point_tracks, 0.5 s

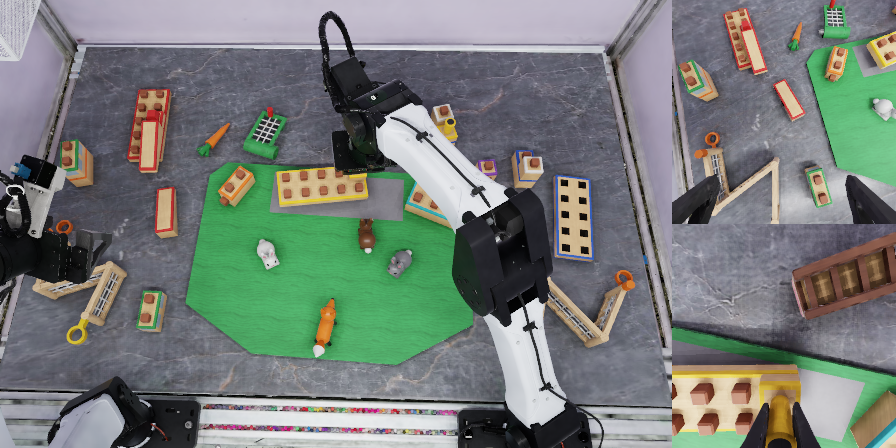R 39 -105 896, -8 17 98, 99 -9 10, 16. L -365 10 709, 22 -24 95, 95 27 -15, 92. Camera 863, -2 -38 -93
0: (368.0, 141.8, 0.778)
1: (348.1, 164.9, 0.894)
2: (368.5, 163.3, 0.897)
10: (1.7, 257.1, 0.596)
11: (109.6, 242.5, 0.701)
12: (39.5, 220.7, 0.718)

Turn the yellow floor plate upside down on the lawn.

0: (382.5, 134.0, 0.669)
1: (313.6, 116.4, 0.735)
2: (323.2, 117.0, 0.750)
10: (52.0, 297.7, 0.581)
11: (170.7, 283.1, 0.644)
12: (124.8, 213.0, 0.649)
